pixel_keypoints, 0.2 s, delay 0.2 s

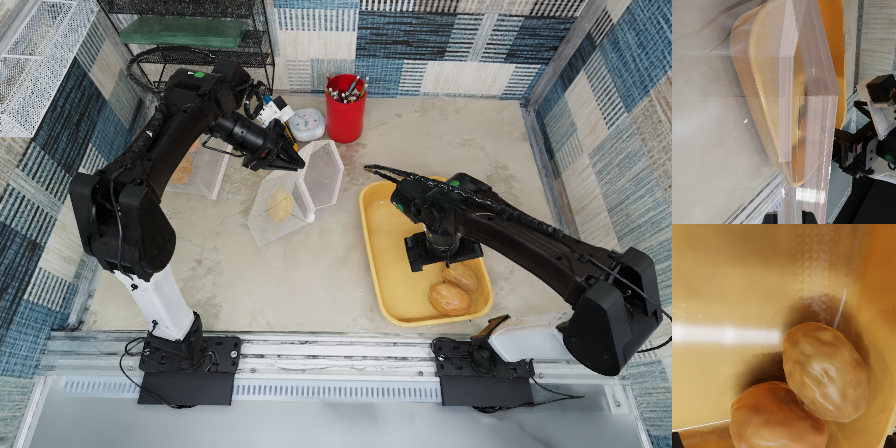R 221 71 768, 25 40 88, 96 -24 -16, 91. L -78 -118 730, 76 38 52, 63 -25 -74, 9. Camera 832, 2 -46 -89

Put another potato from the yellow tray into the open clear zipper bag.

R606521504581563505637543496 L407365500464408505458414496
